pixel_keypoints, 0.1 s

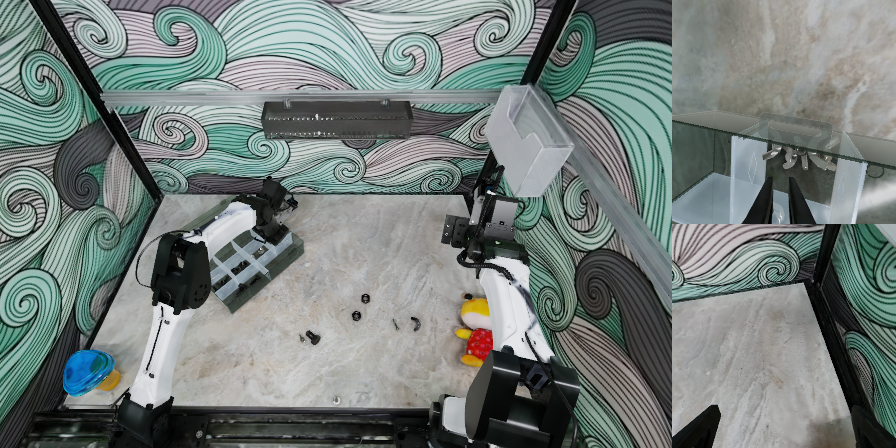R 325 12 799, 16 -17 97, 98 16 -14, 92. L -197 35 1045, -1 30 95, 79 59 -18, 11. Camera 866, -1 -64 -76

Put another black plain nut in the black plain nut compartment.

R647523500 L430495489440516491435510489
